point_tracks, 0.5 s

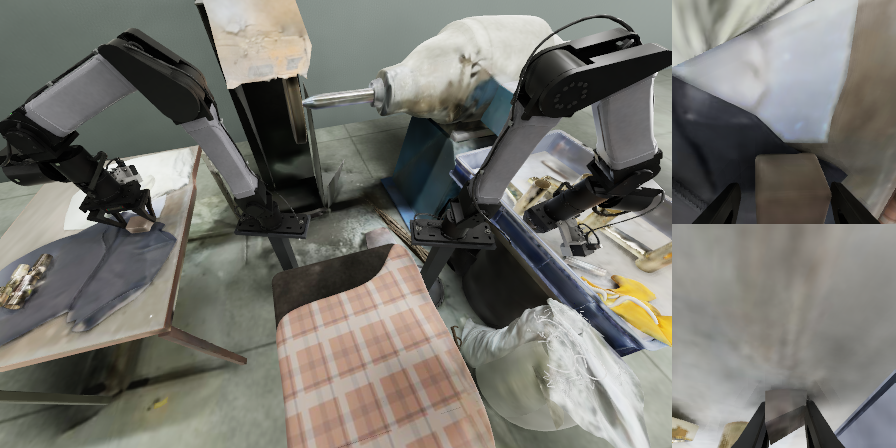R 526 8 659, -3 43 90, -92 33 -19, 26. L -493 -10 596, 5 62 78, 97 -21 11, 65. Camera 559, -5 -62 -78
0: (567.5, 204.5, 0.551)
1: (534.6, 223.9, 0.663)
2: (521.6, 229.6, 0.654)
10: (97.5, 183.2, 0.502)
11: (155.4, 216.2, 0.601)
12: (118.7, 223.6, 0.591)

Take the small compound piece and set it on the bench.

0: (567.9, 198.4, 0.534)
1: (536.3, 221.3, 0.642)
2: (530.2, 224.4, 0.640)
10: (94.3, 172.9, 0.486)
11: (150.6, 210.3, 0.586)
12: (111.2, 215.3, 0.572)
